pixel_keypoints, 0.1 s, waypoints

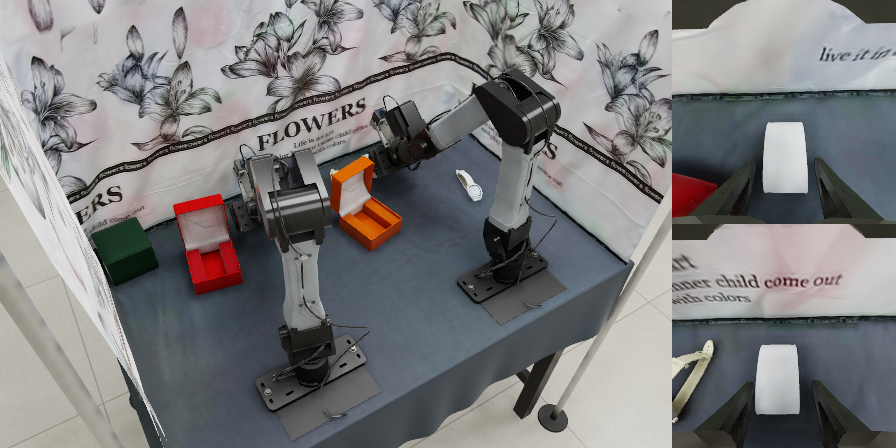R 112 -155 1425, -35 5 94, 86 -37 34, 63. L -192 -24 1299, -37 7 93, 86 -35 37, 63. Camera 962, 0 -69 -72

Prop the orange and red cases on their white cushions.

R573381473532400474564383476 L429465472434460476397481474
